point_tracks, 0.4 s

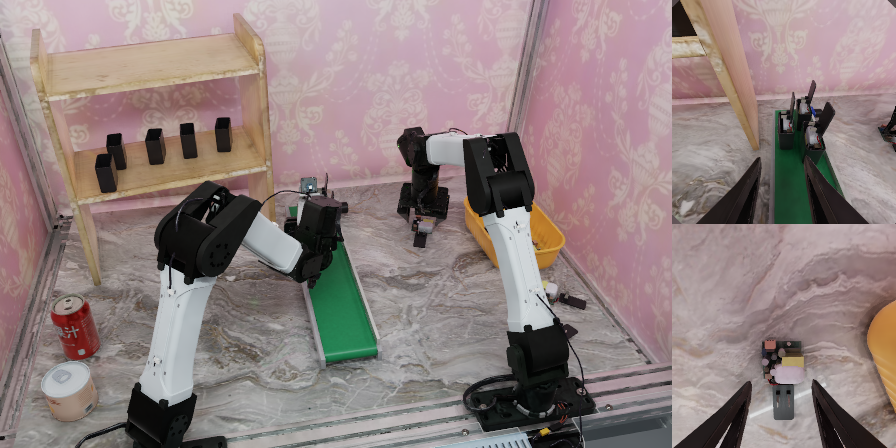R 201 -11 1420, 8 58 81, 97 13 -19, 64. L -60 -4 1261, -14 -33 93, 99 -6 13, 46. Camera 852, 0 -81 -58
0: (424.6, 186.9, 1.323)
1: (404.6, 216.8, 1.428)
2: (440.6, 221.5, 1.413)
10: (312.8, 243.0, 1.149)
11: (322.6, 221.3, 1.266)
12: (291.0, 223.2, 1.257)

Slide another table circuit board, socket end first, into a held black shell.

0: (424.3, 193.9, 1.335)
1: (404.7, 223.8, 1.440)
2: (440.4, 228.3, 1.424)
10: (275.5, 235.8, 1.112)
11: (289.3, 211.7, 1.227)
12: (256.1, 214.0, 1.219)
